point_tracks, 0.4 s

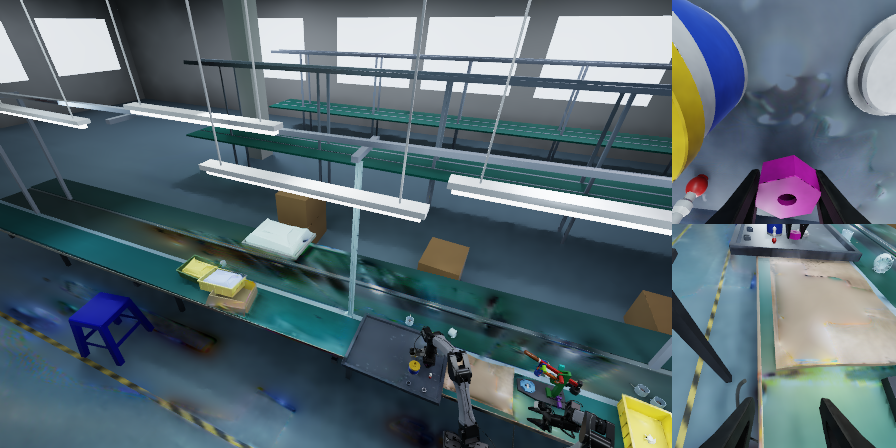R 990 969 1600, -70 14 70, 52 -58 64, 53. L 547 832 1879, 1 83 55, 26 -54 80, 43. Camera 1754, 0 -84 -54
0: (558.7, 421.3, 1.516)
1: (529.5, 421.2, 1.576)
2: (531.3, 407.4, 1.623)
10: (430.7, 350.8, 1.812)
11: (427.6, 358.4, 1.904)
12: (427.4, 367.8, 1.854)

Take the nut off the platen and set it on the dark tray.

0: (558.7, 421.3, 1.516)
1: (529.5, 421.3, 1.576)
2: (531.3, 407.4, 1.623)
10: (430.8, 351.4, 1.818)
11: (427.3, 361.7, 1.894)
12: (427.2, 364.7, 1.878)
